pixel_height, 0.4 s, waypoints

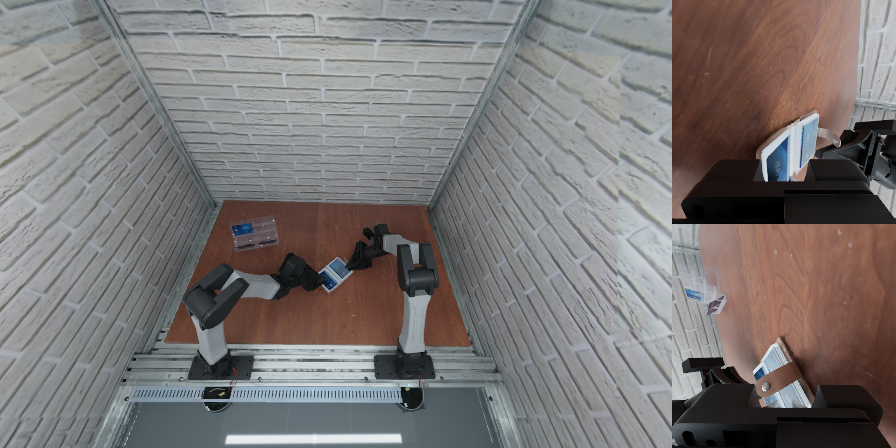R 78 898 480, -77 63 6, 63 77 -7, 19. L -24 904 423, 57 64 51, 47 -77 44, 13. Camera 935, 2 78 62, 100 -2 0

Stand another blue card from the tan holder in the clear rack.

R350267056505500500502 L323282027500502502501
